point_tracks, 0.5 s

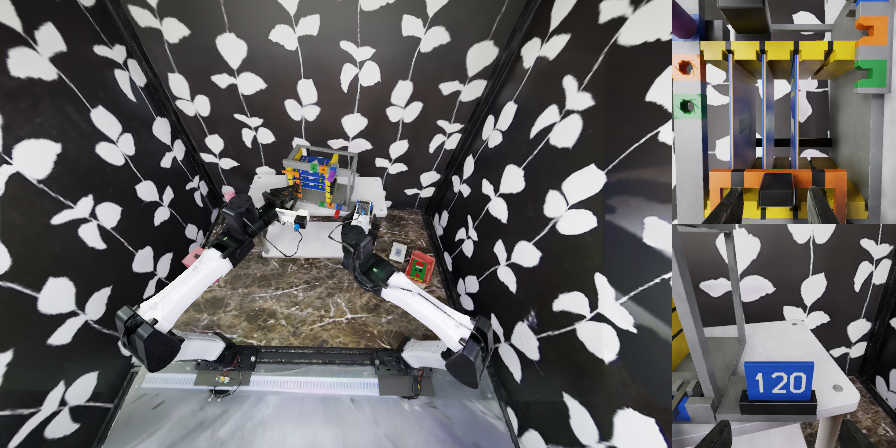R 85 -26 698, 23 -70 68, 97 19 -13, 63. L -133 -96 699, 59 -62 52, -1 64 77, 38. Camera 908, 2 -64 -77
0: (356.7, 244.6, 0.617)
1: (349.9, 213.1, 0.704)
2: (376.2, 218.1, 0.693)
10: (264.8, 216.5, 0.637)
11: (294.8, 200.1, 0.721)
12: (292.2, 186.4, 0.677)

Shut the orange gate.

10: (259.7, 220.4, 0.628)
11: (290.6, 203.5, 0.713)
12: (287.7, 189.8, 0.669)
